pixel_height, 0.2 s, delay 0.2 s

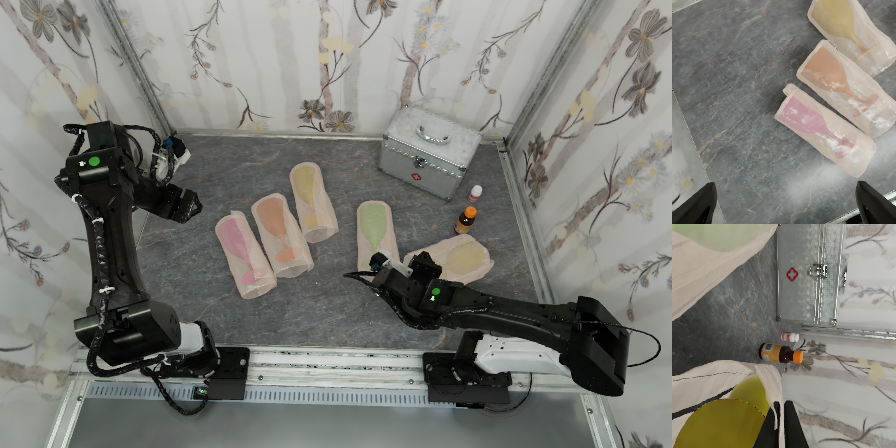R 219 799 407, 29 39 88, 19 -92 34, 5. L -321 661 466, 22 87 44, 90 -1 -43, 94. Camera 951, 1 85 53, 100 -1 0

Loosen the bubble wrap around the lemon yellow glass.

R412254155502453504495 L179200290500500500500
